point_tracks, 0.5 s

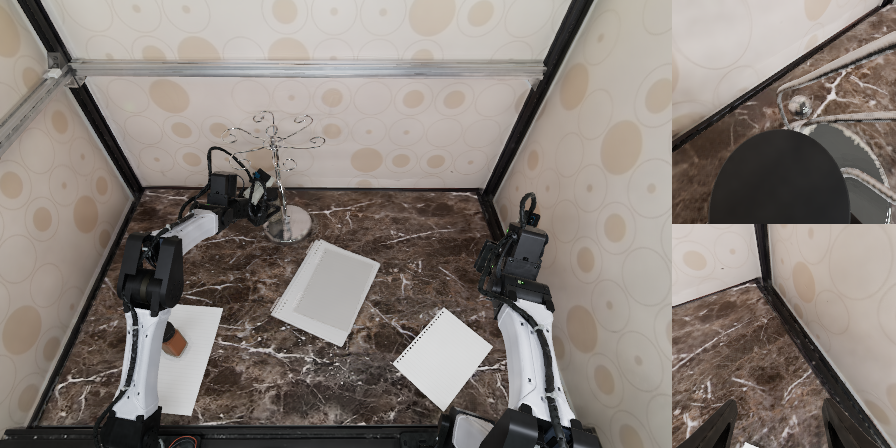R 368 72 810, 38 -16 91, 88 38 -29, 65. L -189 -55 1091, 60 -12 79, 71 54 -45, 43. Camera 886, 1 -64 -77
0: (508.0, 272.2, 0.700)
1: (485.9, 249.1, 0.822)
2: (525.6, 265.0, 0.797)
10: (238.5, 209.0, 0.996)
11: (278.3, 211.0, 1.077)
12: (264.8, 199.9, 1.106)

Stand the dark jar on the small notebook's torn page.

0: (508.0, 272.2, 0.700)
1: (485.8, 249.1, 0.822)
2: (525.7, 265.1, 0.797)
10: (226.4, 206.9, 0.953)
11: (268.0, 208.5, 1.036)
12: (256.0, 198.5, 1.061)
